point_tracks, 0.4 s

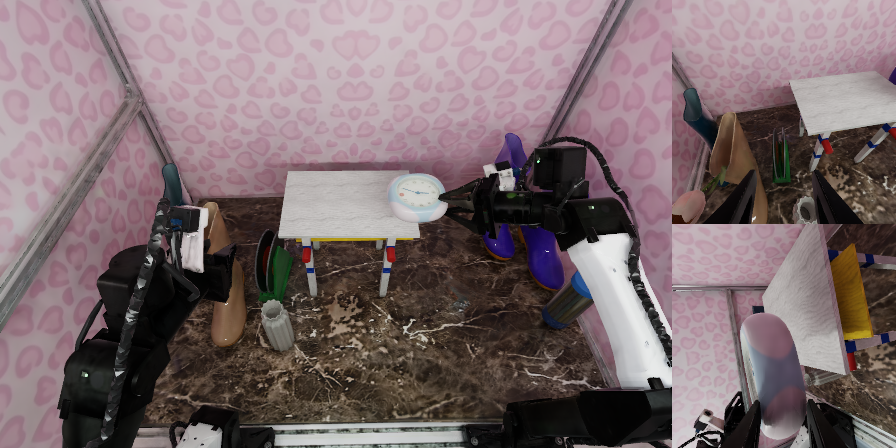R 213 -37 671, -78 -8 62, 38 72 58, 34. L -195 40 590, 19 -49 85, 98 14 -14, 44. Camera 892, -2 -64 -77
0: (518.2, 207.9, 0.597)
1: (445.5, 193.6, 0.655)
2: (451.2, 215.3, 0.687)
10: (178.1, 296.3, 0.488)
11: (237.1, 251.1, 0.585)
12: (201.2, 245.4, 0.594)

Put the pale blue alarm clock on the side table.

0: (470.4, 183.9, 0.676)
1: (412.4, 178.8, 0.747)
2: (414.7, 186.4, 0.758)
10: (178.0, 296.3, 0.488)
11: (237.1, 251.1, 0.585)
12: (201.1, 245.4, 0.594)
